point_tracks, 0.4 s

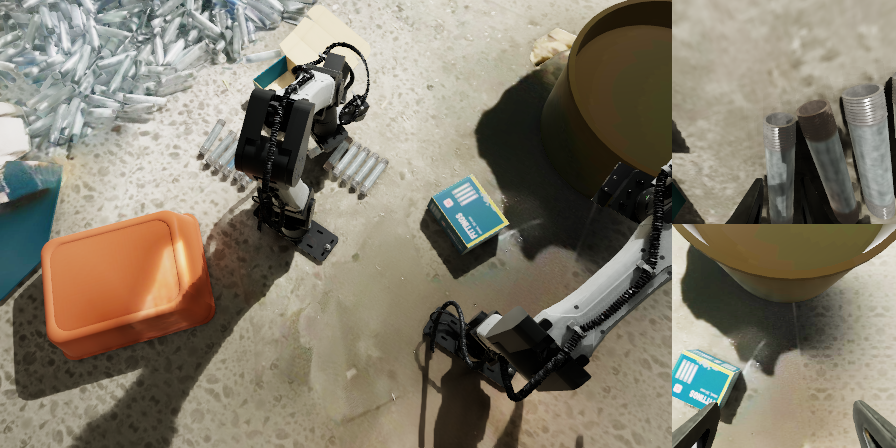R 482 -33 725, 30 -10 95, 82 53 -21, 94. L -25 -194 1083, 1 29 96, 56 79 -25, 28. Camera 983, 0 -33 -95
0: (665.8, 208.4, 0.611)
1: (602.9, 185.4, 0.736)
2: (670.8, 222.6, 0.713)
10: (323.7, 117.1, 0.968)
11: (331.1, 150.6, 1.077)
12: (320.1, 135.8, 1.089)

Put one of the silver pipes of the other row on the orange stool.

0: (665.7, 208.4, 0.611)
1: (602.9, 185.4, 0.736)
2: (670.8, 222.6, 0.713)
10: (323.9, 117.6, 0.983)
11: (327.8, 150.7, 1.091)
12: (321.2, 142.2, 1.099)
